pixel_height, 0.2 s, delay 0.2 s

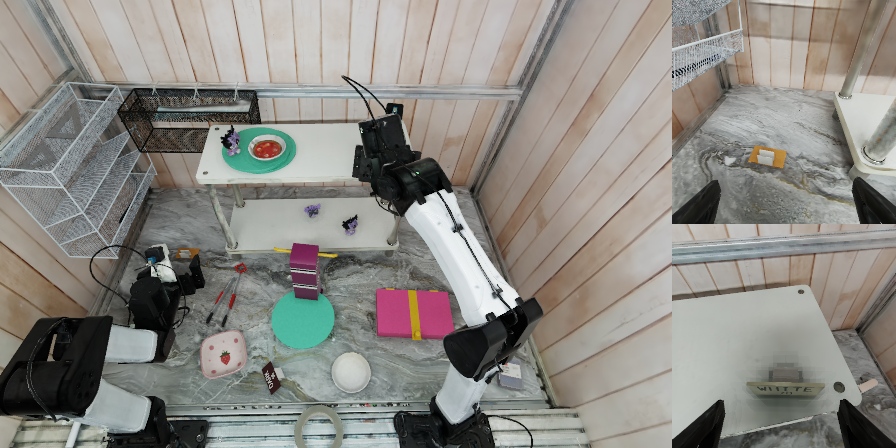R 111 488 574, 12 50 86, 99 1 -14, 81. L -395 756 484, -14 21 97, 99 -5 15, 93. Camera 882, 1 78 63, 100 -1 0

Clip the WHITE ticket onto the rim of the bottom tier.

R385161390498501497501 L178262126
